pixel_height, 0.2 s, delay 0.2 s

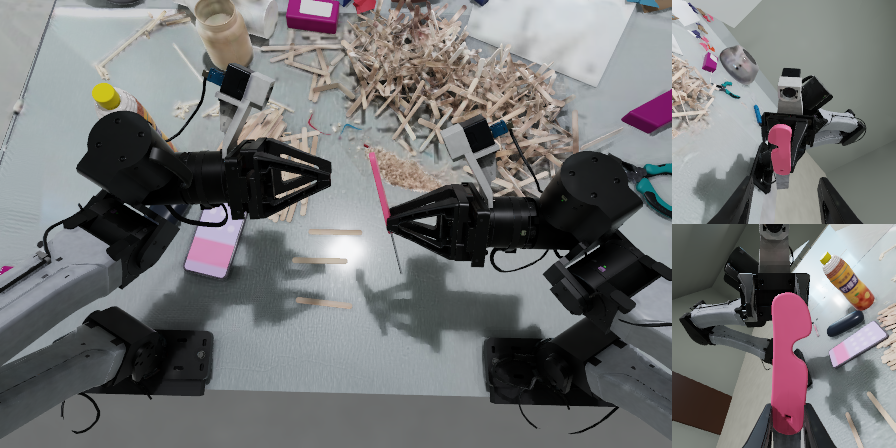R 70 472 148, -99 9 5, 10 77 62, 23. L -18 435 189, 100 -2 3, 0 -78 -63, 50. Camera 717, 0 96 29, 100 0 0

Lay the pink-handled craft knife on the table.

R398221259503497504477 L319178288503503498499
